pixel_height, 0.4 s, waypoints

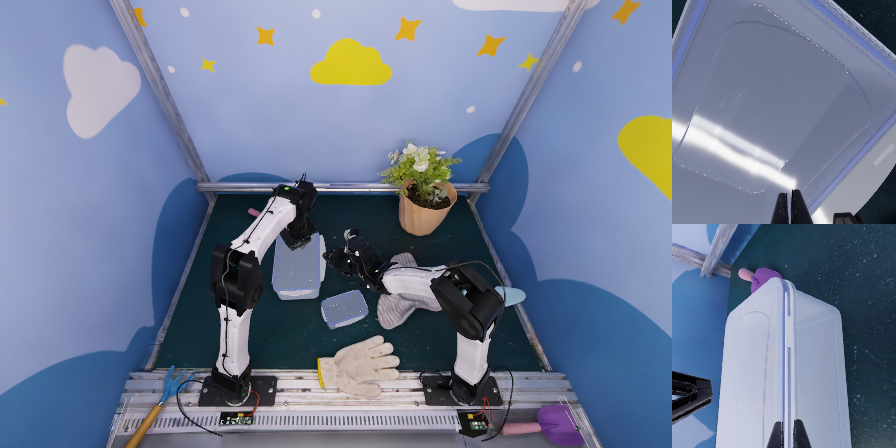R -20 775 500, -67 47 57, 59 81 3, 1. L -101 742 516, 3 100 9, 81 -7 58, 0. Camera 876, 1 77 64, 100 -1 0

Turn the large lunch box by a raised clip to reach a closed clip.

R329264091499555497499 L302246134500500500500
